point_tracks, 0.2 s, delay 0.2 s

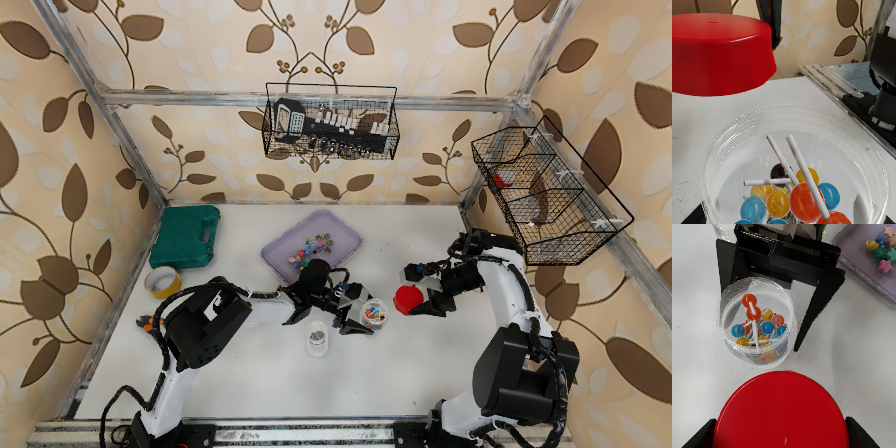R 181 177 728, -69 45 56, -1 -78 62, 67. L 93 238 771, 93 37 -7, -33 71 -62, 73. Camera 850, 2 -64 -77
0: (457.2, 280.2, 0.660)
1: (414.4, 315.0, 0.701)
2: (408.6, 281.3, 0.755)
10: (329.0, 299.4, 0.779)
11: (367.9, 334.5, 0.742)
12: (377.1, 301.5, 0.800)

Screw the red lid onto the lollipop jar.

0: (458.2, 283.3, 0.647)
1: (412.7, 315.5, 0.686)
2: (407.5, 287.5, 0.732)
10: (329.0, 299.9, 0.782)
11: (368.6, 331.7, 0.750)
12: (376.0, 305.2, 0.798)
